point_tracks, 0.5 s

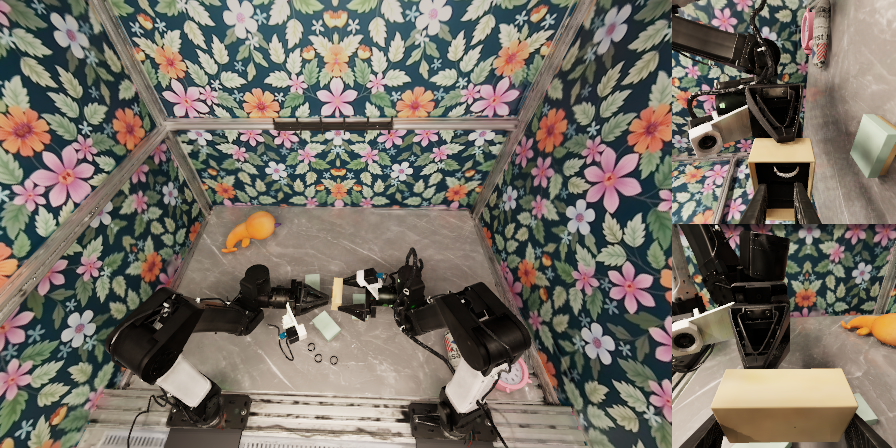R 20 196 762, -99 0 10, 7 -73 68, 76. L -33 206 746, 100 5 4, -6 66 75, 19. Camera 853, -3 -67 -74
0: (387.3, 296.0, 0.750)
1: (342.3, 311.0, 0.729)
2: (344.2, 279.7, 0.795)
10: (279.5, 298.0, 0.742)
11: (323.7, 303.2, 0.761)
12: (324.2, 296.6, 0.732)

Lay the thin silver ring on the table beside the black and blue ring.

0: (387.7, 295.5, 0.751)
1: (342.8, 310.0, 0.732)
2: (344.8, 279.4, 0.795)
10: (282.0, 297.3, 0.744)
11: (326.0, 302.8, 0.763)
12: (326.6, 295.9, 0.734)
